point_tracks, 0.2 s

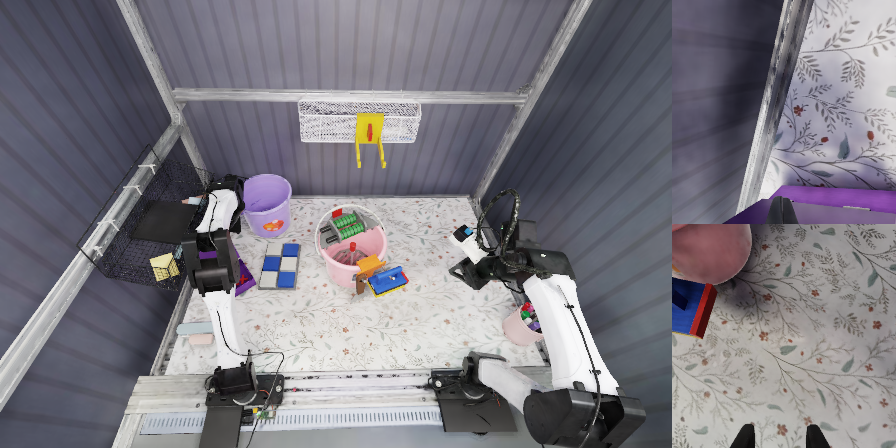R 329 123 746, -36 17 92, 82 -42 40, 28. L -405 38 932, -58 52 63, 79 15 60, 0. Camera 878, 1 -64 -76
0: (497.0, 268.2, 0.636)
1: (451.5, 273.6, 0.736)
2: (462.9, 264.9, 0.756)
10: (228.3, 216.4, 0.857)
11: (219.6, 235.7, 0.939)
12: (213.4, 235.0, 0.926)

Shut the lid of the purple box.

0: (497.0, 268.0, 0.636)
1: (451.6, 273.5, 0.736)
2: (462.9, 264.8, 0.756)
10: (229.0, 217.4, 0.861)
11: (220.2, 236.3, 0.943)
12: (214.1, 235.5, 0.931)
